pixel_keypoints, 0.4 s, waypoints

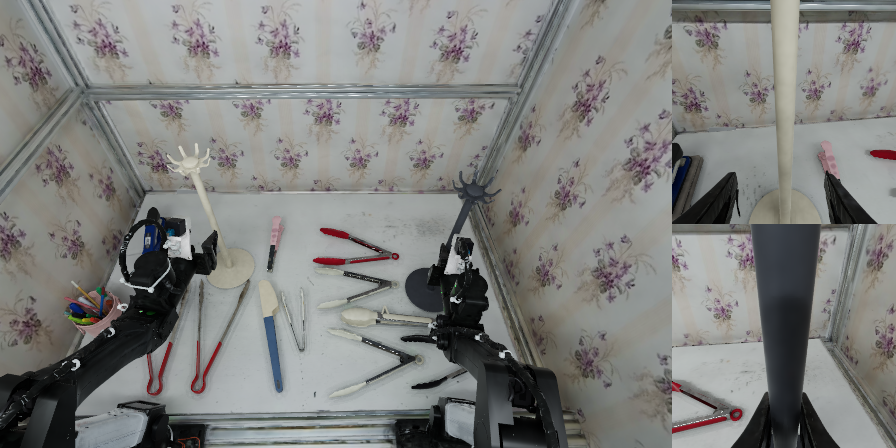R 270 61 861, 9 -72 69, 100 8 -5, 18. L -315 25 834, 13 -68 72, 99 11 -7, 64. Camera 891, 2 -65 -76

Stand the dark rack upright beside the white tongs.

R617603508593540512628545510 L344576500386519500348513501
